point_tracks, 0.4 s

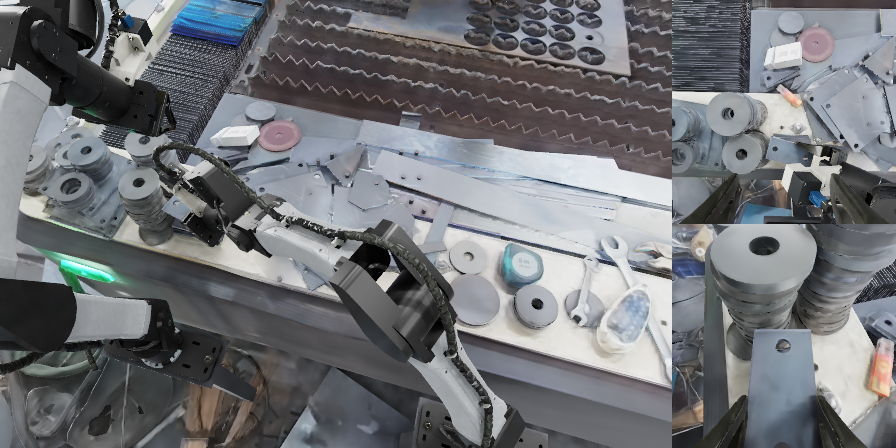R -266 -21 771, -68 -5 73, 49 -77 41, 49. L -281 -157 612, 10 4 99, 97 22 -11, 66. Camera 753, 0 -47 -88
0: (226.7, 215.0, 0.683)
1: (184.2, 227.0, 0.757)
2: (207.1, 199.3, 0.785)
10: (94.0, 90.2, 0.492)
11: (175.7, 125.0, 0.607)
12: (123.2, 113.9, 0.616)

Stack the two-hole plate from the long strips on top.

0: (229.4, 220.6, 0.706)
1: (192.2, 228.2, 0.785)
2: (208.4, 208.9, 0.805)
10: (94.0, 90.3, 0.493)
11: (175.8, 125.1, 0.607)
12: (123.1, 113.9, 0.617)
